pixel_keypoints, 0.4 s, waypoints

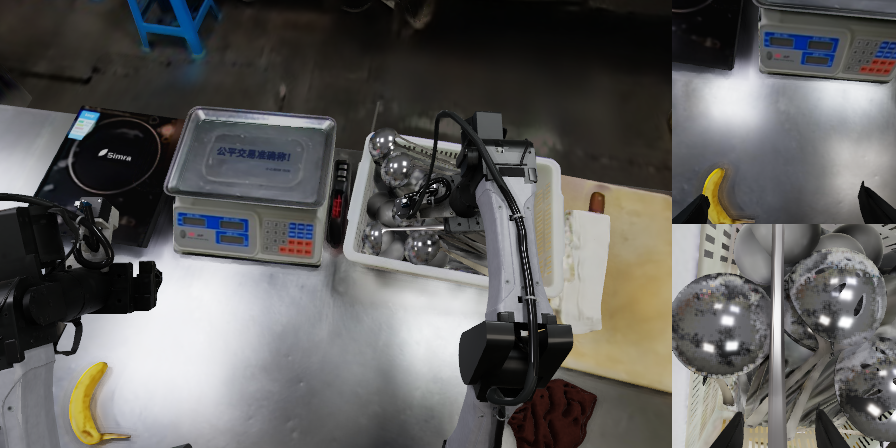R 211 -10 799, -4 29 96, -8 -95 29, 42. L -308 80 628, 2 -2 100, 100 -1 -2, 92. Camera 903, -1 -45 -89

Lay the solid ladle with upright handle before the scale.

R634467570620527554615487557 L238604500
